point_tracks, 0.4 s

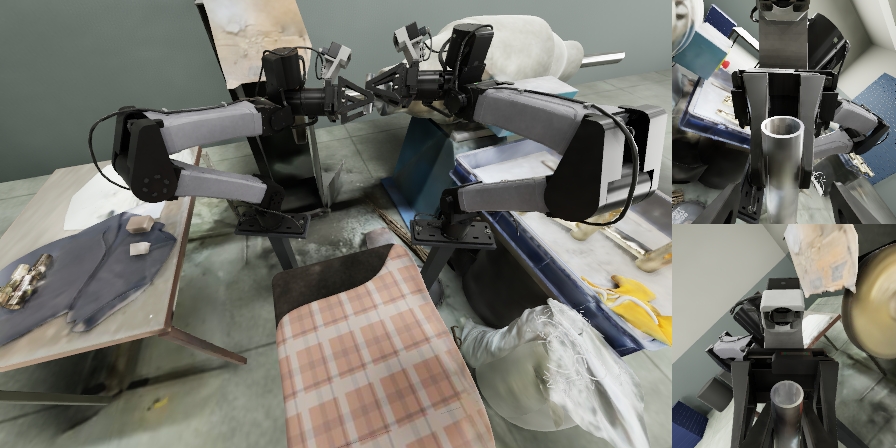R 77 -300 525, -99 -5 11, 12 -19 97, 19. L 70 -267 529, 99 6 -10, -11 18 -98, 66. Camera 559, -5 -62 -78
0: (428.3, 86.2, 0.512)
1: (371.7, 83.2, 0.505)
2: (371.2, 89.8, 0.544)
10: (313.9, 102.5, 0.541)
11: (368.0, 96.3, 0.487)
12: (367.2, 108.4, 0.571)

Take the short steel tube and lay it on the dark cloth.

0: (428.9, 86.3, 0.512)
1: (372.2, 84.7, 0.516)
2: (372.0, 88.0, 0.536)
10: (314.0, 102.4, 0.541)
11: (368.0, 99.2, 0.507)
12: (367.5, 105.6, 0.551)
